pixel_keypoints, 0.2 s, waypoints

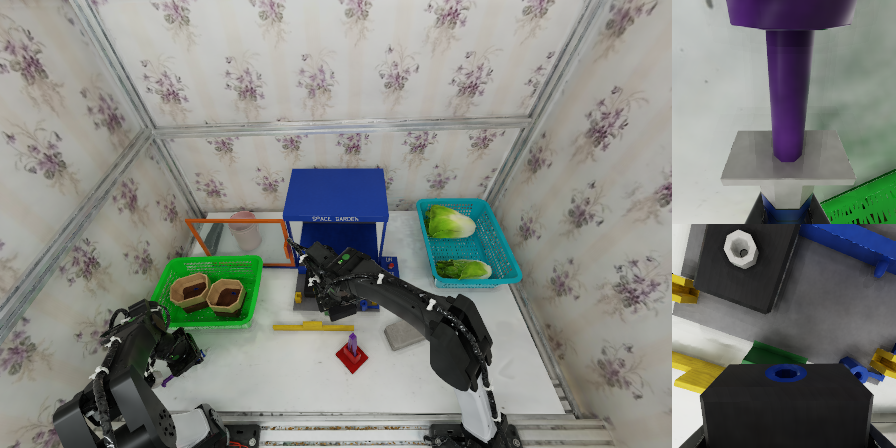R 6 207 798, -2 46 89, 95 -27 16, 76. L -375 359 778, 16 56 81, -66 -55 51, 22. Camera 860, -3 -66 -75

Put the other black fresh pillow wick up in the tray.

R510579521494602522523593513 L334684500360691497364705503
